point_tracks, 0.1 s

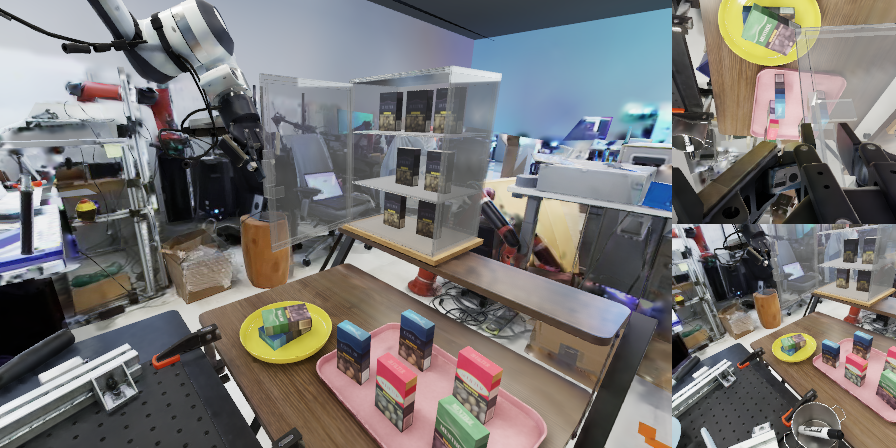R -144 -103 651, 42 90 -9, 68 -25 69, 22. Camera 427, 0 -95 -32
0: (242.3, 122.4, 0.661)
1: (256.8, 175.2, 0.636)
2: (274.0, 172.2, 0.665)

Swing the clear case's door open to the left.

0: (241.2, 120.9, 0.699)
1: (253.3, 171.3, 0.677)
2: (261.9, 170.4, 0.689)
